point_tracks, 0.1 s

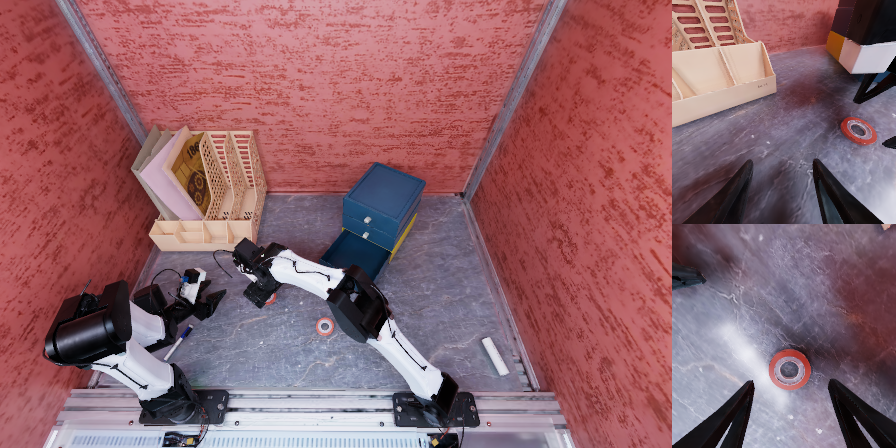R -211 202 916, -25 48 84, 55 -64 53, 74. L -366 195 920, 49 -36 79, 85 39 -35, 59. Camera 881, 0 -64 -77
0: (268.4, 277.7, 0.815)
1: (255.2, 303.2, 0.891)
2: (276.3, 279.5, 0.941)
10: (179.0, 311.7, 0.825)
11: (224.3, 294.5, 0.906)
12: (205.7, 282.3, 0.934)

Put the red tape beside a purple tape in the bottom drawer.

0: (268.4, 277.4, 0.812)
1: (254.8, 302.8, 0.888)
2: (276.3, 278.9, 0.939)
10: (178.0, 309.7, 0.826)
11: (223.5, 292.1, 0.905)
12: (204.8, 279.5, 0.933)
